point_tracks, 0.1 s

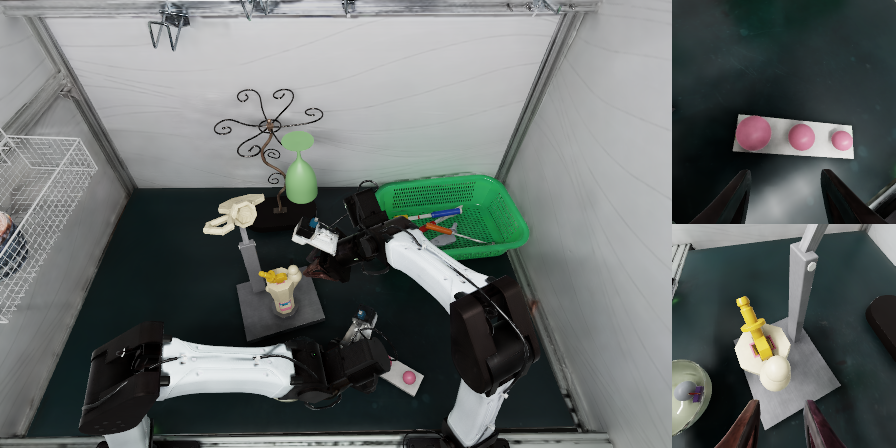R -55 90 838, -78 33 54, 14 -74 66, 35. L 59 275 794, 40 12 91, 88 23 -42, 58. Camera 878, 0 -65 -76
0: (355.2, 249.2, 0.774)
1: (308.3, 276.2, 0.820)
2: (312.8, 255.7, 0.856)
10: (341.9, 371.1, 0.685)
11: (382.1, 365.2, 0.778)
12: (347.7, 351.1, 0.811)

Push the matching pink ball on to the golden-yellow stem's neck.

0: (355.1, 248.9, 0.772)
1: (308.0, 276.3, 0.817)
2: (312.3, 255.9, 0.853)
10: (352.5, 378.4, 0.690)
11: (384.9, 367.2, 0.793)
12: (348.9, 354.3, 0.816)
